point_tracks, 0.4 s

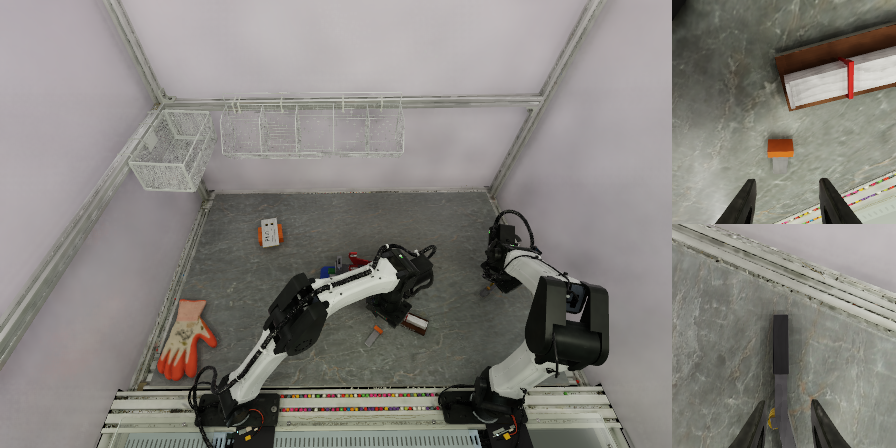R 508 169 918, 49 38 78, 41 69 -59, 33. L 134 261 833, 0 70 72, 76 46 -45, 44. Camera 881, -1 -63 -78
0: (501.1, 269.4, 0.824)
1: (497.4, 272.9, 0.933)
2: (510.3, 286.8, 0.902)
10: (390.3, 296.1, 0.747)
11: (394.6, 326.2, 0.818)
12: (375.1, 312.1, 0.847)

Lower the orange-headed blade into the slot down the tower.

0: (502.3, 267.9, 0.829)
1: (498.8, 270.2, 0.939)
2: (511.6, 284.0, 0.908)
10: (389.2, 301.3, 0.765)
11: (391.1, 330.6, 0.838)
12: (371.6, 315.9, 0.865)
